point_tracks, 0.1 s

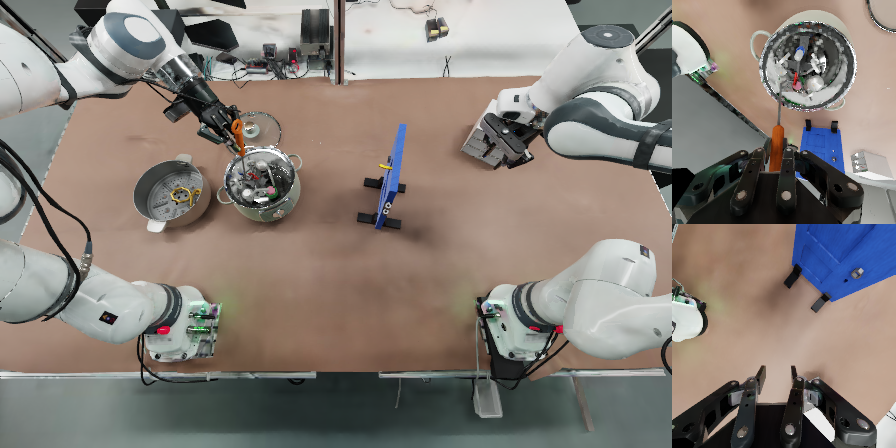R 443 -183 762, 1 35 94, -51 -80 30, 40. L -266 -218 741, 53 70 49, 44 -72 54, 20. Camera 935, -1 -35 -94
0: (519.4, 130.5, 0.650)
1: (500.2, 167.0, 0.753)
2: (485.5, 151.5, 0.771)
10: (206.0, 105.0, 0.682)
11: (243.9, 140.8, 0.752)
12: (234.6, 148.9, 0.730)

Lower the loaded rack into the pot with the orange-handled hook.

0: (519.5, 130.5, 0.650)
1: (500.2, 167.1, 0.753)
2: (485.4, 151.5, 0.771)
10: (212.2, 108.7, 0.698)
11: (247.5, 144.5, 0.761)
12: (243.0, 148.7, 0.750)
